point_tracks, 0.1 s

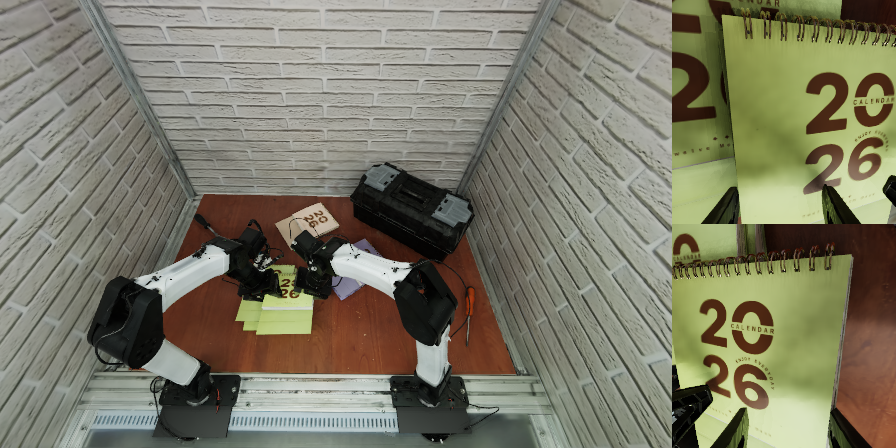R -91 209 837, -37 61 70, 93 29 24, 53. L -196 217 842, 35 65 68, 94 -27 -22, 54. Camera 876, 1 -63 -77
0: (318.8, 274.6, 0.753)
1: (293.9, 290.9, 0.829)
2: (317.1, 296.5, 0.846)
10: (248.4, 275.2, 0.760)
11: (281.7, 293.3, 0.834)
12: (260.1, 298.5, 0.850)

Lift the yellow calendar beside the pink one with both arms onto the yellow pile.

0: (305.2, 264.6, 0.771)
1: (280.4, 284.0, 0.837)
2: (303.4, 289.4, 0.858)
10: (238.0, 265.6, 0.770)
11: (273.1, 284.9, 0.837)
12: (252.4, 290.4, 0.857)
